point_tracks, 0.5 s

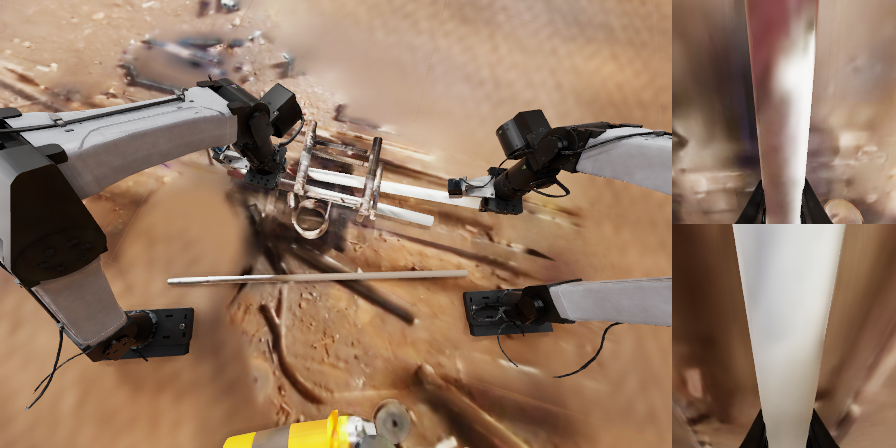R 371 -50 577, 8 28 96, 18 -95 26, 26. L -155 -106 573, -6 25 97, 24 -93 26, 24. Camera 554, 3 -24 -97
0: (515.2, 182.4, 0.462)
1: (483.5, 212.5, 0.571)
2: (483.7, 195.7, 0.582)
10: (261.7, 155.4, 0.457)
11: (276.6, 173.6, 0.578)
12: (271.1, 189.3, 0.567)

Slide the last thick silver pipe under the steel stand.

0: (476.9, 170.5, 0.461)
1: (452.4, 197.9, 0.574)
2: (453.2, 190.7, 0.579)
10: (262.0, 155.8, 0.457)
11: (275.4, 178.1, 0.575)
12: (272.9, 185.2, 0.570)
